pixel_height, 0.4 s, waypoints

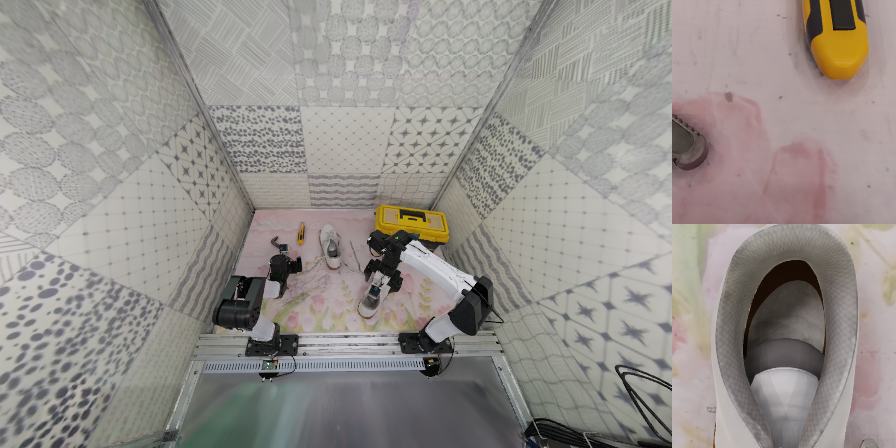R 179 733 284, -13 97 -21, -83 1 55, 91. L -222 862 464, 3 54 84, 100 -6 0, 91. Camera 913, 1 78 63, 100 -1 0

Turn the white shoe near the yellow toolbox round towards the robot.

R375295068500502500500
